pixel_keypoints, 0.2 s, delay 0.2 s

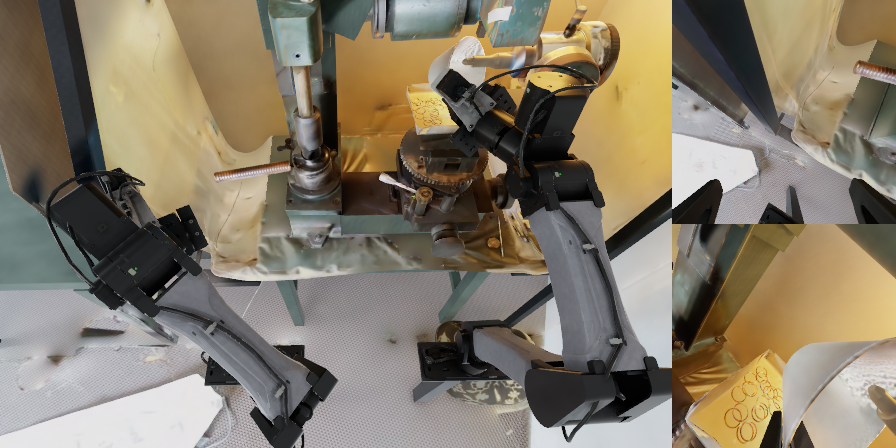R 193 -210 610, -42 -64 65, 62 -72 -31, 6. L -288 22 583, -33 -14 94, 87 -42 24, 92. Camera 823, -2 -53 -85

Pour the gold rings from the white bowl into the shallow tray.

R643377496581350495587333499 L311544500357498500289543499
